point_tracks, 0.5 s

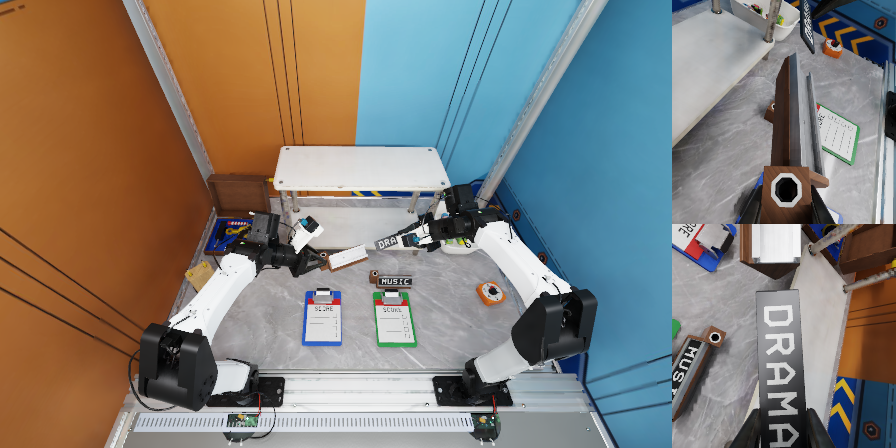R 200 37 811, -68 19 70, -27 -96 -1, 30. L -43 99 769, 82 17 55, 42 49 -77, 27. Camera 863, 1 -65 -76
0: (443.0, 229.5, 0.726)
1: (406.2, 244.7, 0.811)
2: (401.7, 228.3, 0.810)
10: (280.8, 254.9, 0.702)
11: (323.9, 264.5, 0.751)
12: (317.6, 254.7, 0.787)

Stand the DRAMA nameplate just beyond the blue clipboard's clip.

0: (443.0, 229.4, 0.726)
1: (404.8, 239.7, 0.811)
2: (403.0, 233.2, 0.810)
10: (281.0, 256.2, 0.702)
11: (323.1, 263.0, 0.756)
12: (320.6, 258.7, 0.771)
